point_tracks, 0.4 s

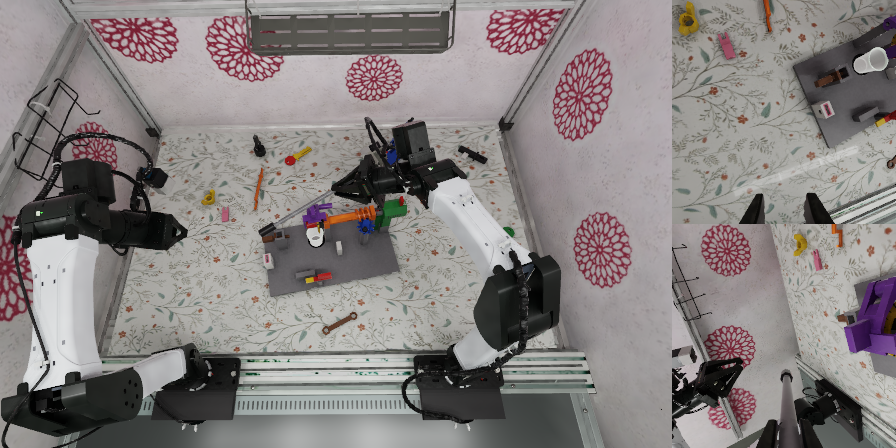R 7 -77 751, -89 11 44, 42 59 69, 10. L -324 16 706, 31 8 95, 94 10 -31, 24. Camera 905, -2 -44 -90
0: (392.6, 178.9, 0.698)
1: (336.4, 183.7, 0.741)
2: (342.0, 192.8, 0.761)
10: (125.1, 228.2, 0.592)
11: (185.8, 233.2, 0.699)
12: (168.6, 230.9, 0.713)

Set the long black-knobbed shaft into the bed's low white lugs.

0: (392.6, 178.3, 0.697)
1: (337.3, 184.6, 0.743)
2: (341.1, 190.7, 0.757)
10: (125.9, 224.2, 0.587)
11: (188.7, 229.5, 0.692)
12: (171.6, 226.5, 0.708)
